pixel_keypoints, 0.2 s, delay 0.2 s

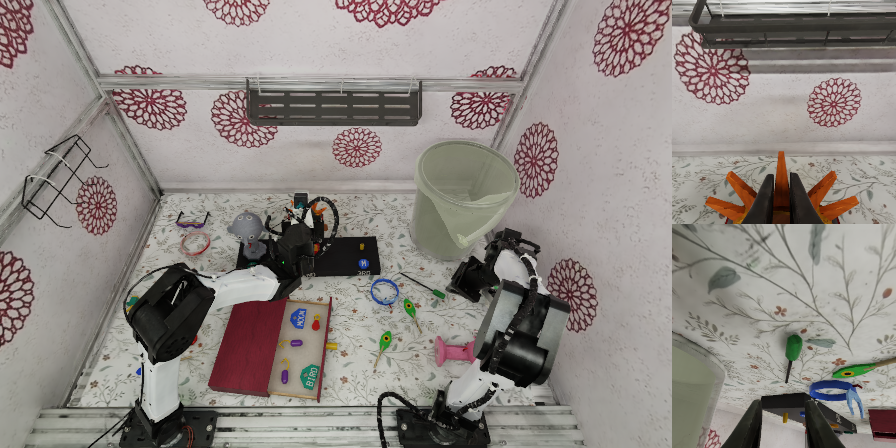R 317 164 915, -31 33 89, -54 70 -46, 31. L -82 -46 883, -2 -77 64, 100 1 4, 10. Camera 887, 1 -64 -77

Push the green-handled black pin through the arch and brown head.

R645582518617588511610606512 L467528500473474499465473499
